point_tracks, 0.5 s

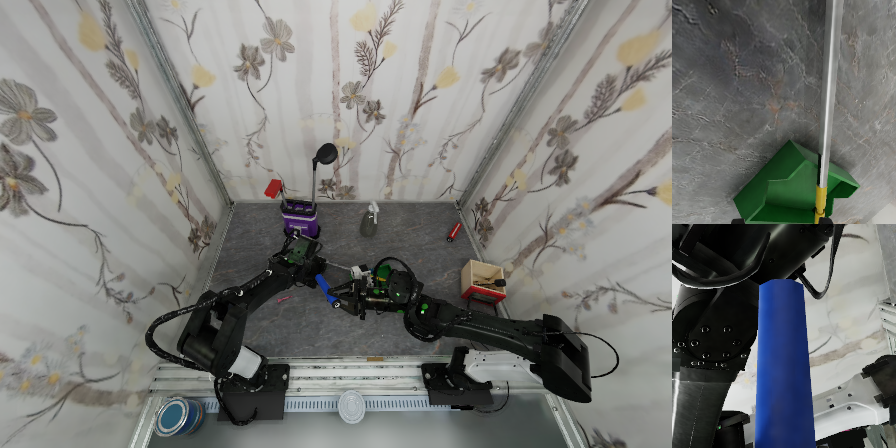R -9 188 650, -99 -5 15, 4 83 56, 24. L -42 173 880, 44 23 87, 34 -94 8, 29. Camera 897, 1 -63 -78
0: (379.0, 299.9, 0.632)
1: (332.3, 289.8, 0.637)
2: (333.1, 301.1, 0.662)
10: (305.7, 270.4, 0.776)
11: (326.6, 266.2, 0.882)
12: (321.9, 279.4, 0.878)

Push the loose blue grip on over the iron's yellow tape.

0: (379.0, 300.0, 0.632)
1: (332.5, 293.0, 0.644)
2: (332.9, 298.1, 0.655)
10: (308.2, 266.9, 0.772)
11: (327.9, 260.2, 0.880)
12: (324.3, 273.4, 0.878)
